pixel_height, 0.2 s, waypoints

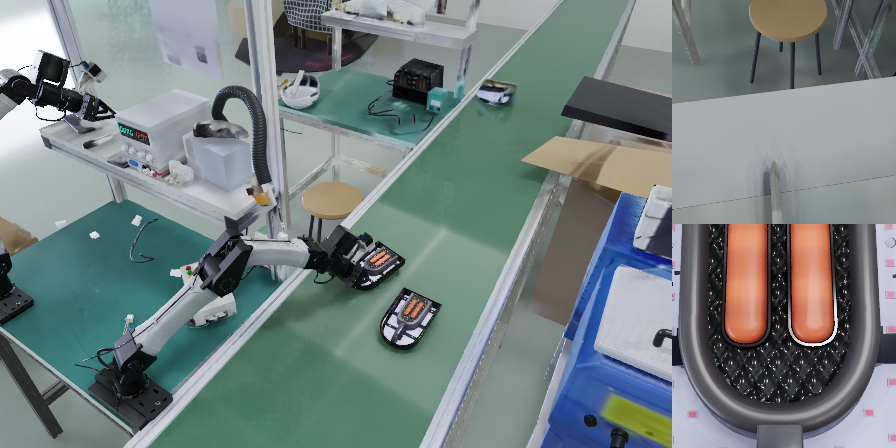R 78 988 1053, 53 71 46, 65 1 -76, 48. L -647 591 1300, 54 58 61, 75 0 -66, 46. Camera 1018, 0 60 80, 100 -1 0

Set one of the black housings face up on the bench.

R361275031500500499501 L089111444505498496501
